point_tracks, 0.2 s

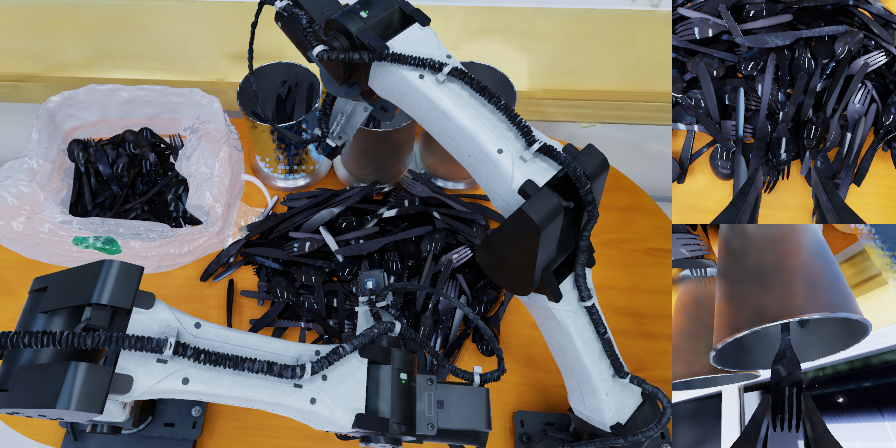R 67 -196 687, 30 -18 94, -80 -58 14, 23. L 59 153 638, 9 -15 98, 99 -10 -11, 38. Camera 729, -3 -47 -88
0: (361.8, 77.0, 0.574)
1: (395.5, 94.0, 0.684)
2: (370.5, 77.4, 0.690)
10: (380.2, 383.0, 0.520)
11: (402.6, 338.1, 0.635)
12: (358.6, 341.4, 0.641)

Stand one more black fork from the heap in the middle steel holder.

0: (349.6, 92.4, 0.614)
1: (382.7, 108.1, 0.724)
2: (359.4, 97.8, 0.732)
10: (391.4, 395.2, 0.525)
11: (404.3, 342.1, 0.641)
12: (360.2, 342.9, 0.642)
